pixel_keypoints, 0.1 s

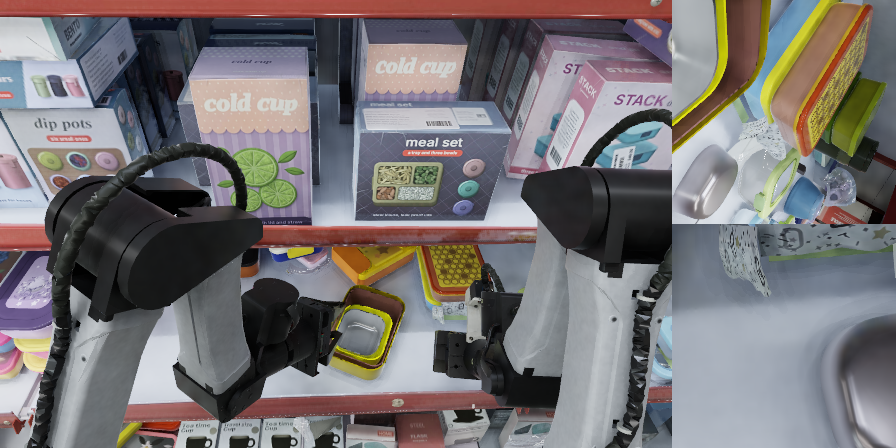R 214 210 742, -3 13 99, 100 10 2, 85. L 1 152 696, 59 -9 80, 11 -98 -19, 47. Camera 757, 1 -73 -68

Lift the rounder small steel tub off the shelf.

R700714464627698460691686477 L450678501503615502500669501
